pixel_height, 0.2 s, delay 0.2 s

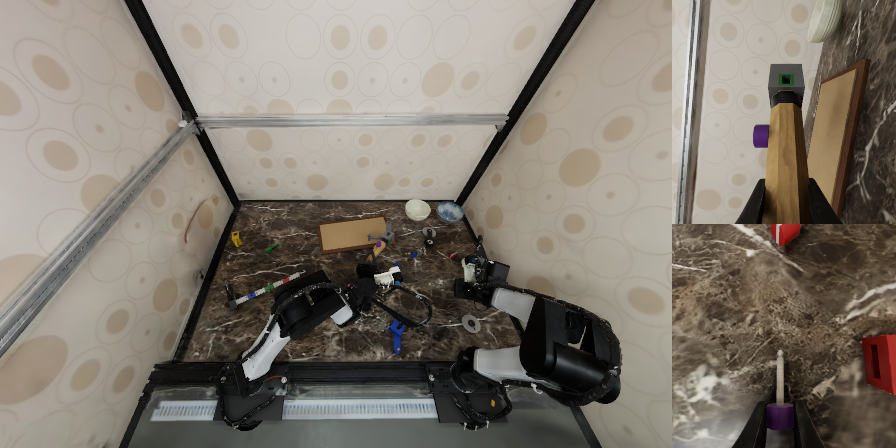R 462 783 339, 6 85 52, 99 2 -14, 17. L 128 688 413, 26 2 96, 20 98 -7, 28. Camera 799, 0 77 63, 100 0 0

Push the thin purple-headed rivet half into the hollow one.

R464282050501500499483 L371256111500500500472
